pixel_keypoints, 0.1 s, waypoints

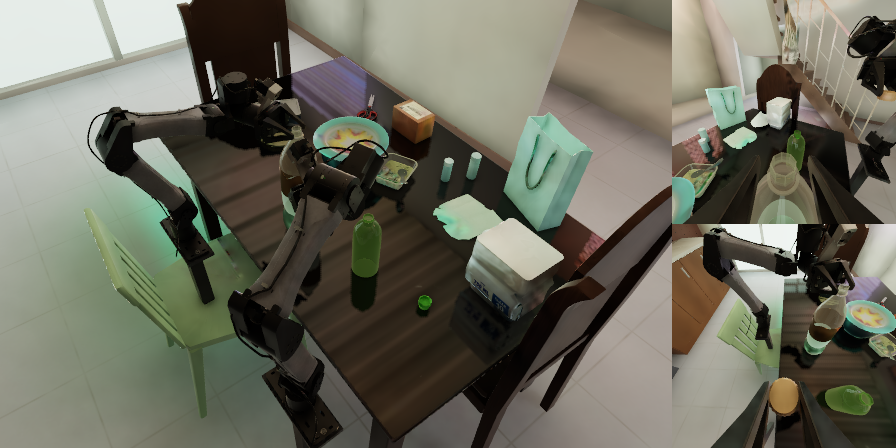R -76 -60 955, -53 -13 84, 79 -42 44, 29. L -104 -237 1180, 88 36 -32, -48 61 -63, 51. Camera 1038, 0 -69 -72

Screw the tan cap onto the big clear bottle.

R494464500456461503470451497 L420338497453367499466348494
